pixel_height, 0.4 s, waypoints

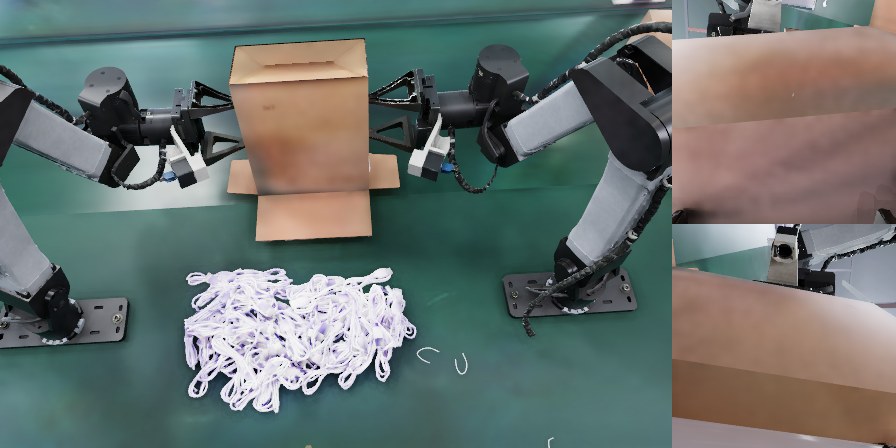R 51 649 492, -100 4 -6, -4 -100 -1, 86. L -166 667 493, 100 4 7, -3 99 -15, 85. Camera 809, -1 90 43, 100 2 0

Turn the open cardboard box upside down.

R372113164501501502499 L239120159505503497501
